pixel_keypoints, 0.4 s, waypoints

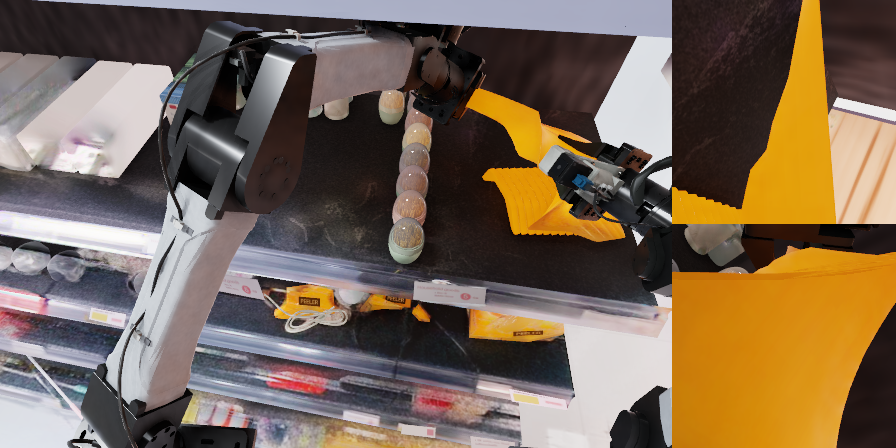R 306 -98 582, -45 -61 65, 39 -79 -47, 36. L 212 -206 685, 60 -3 80, 44 -82 -36, 27. Camera 549, -2 -65 -76

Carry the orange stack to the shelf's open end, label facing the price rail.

R801465497717399482726381510 L598288506646268491607362524
